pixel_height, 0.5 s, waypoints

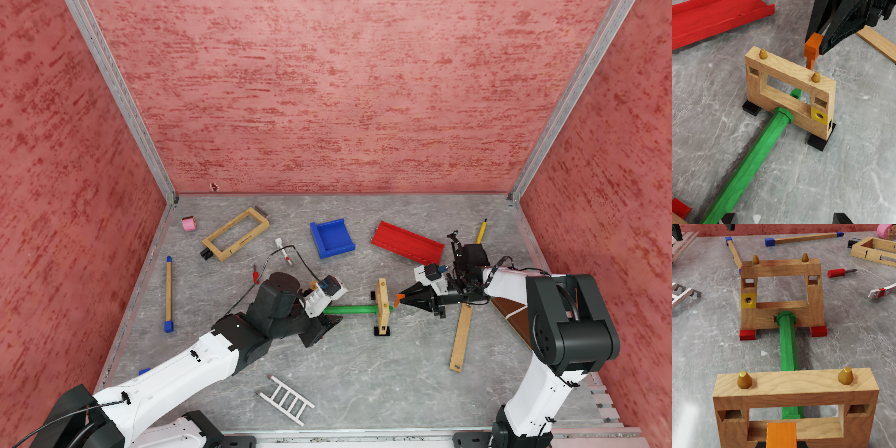R 174 780 412, -96 27 0, 1 1 100, 12. L -1 723 347, 70 56 43, 52 0 -85, 42. Camera 885, 1 77 64, 100 -1 0

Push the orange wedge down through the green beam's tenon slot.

R398297099501498501488 L332312163500500500501
